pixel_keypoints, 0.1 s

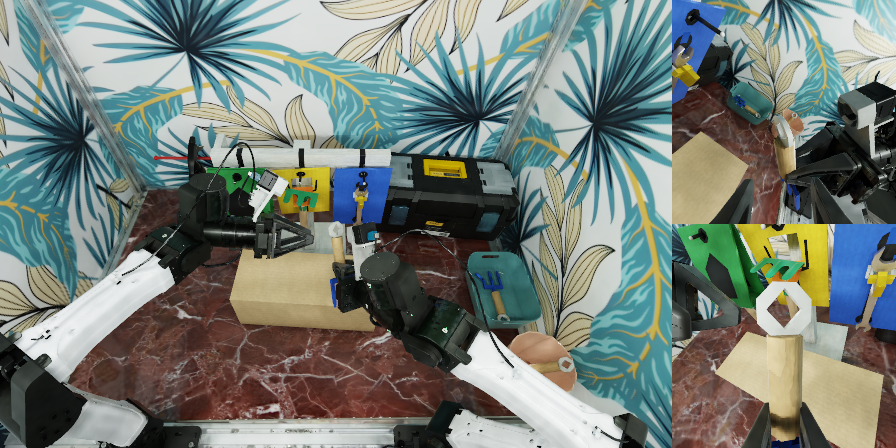R 11 80 677, -48 -33 82, 88 -18 44, 20. L -57 23 663, 98 7 21, 19 21 -96, 44. Camera 896, 2 -62 -78

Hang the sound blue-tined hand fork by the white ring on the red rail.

R542607493500560498509557485 L414514513481532508479522501
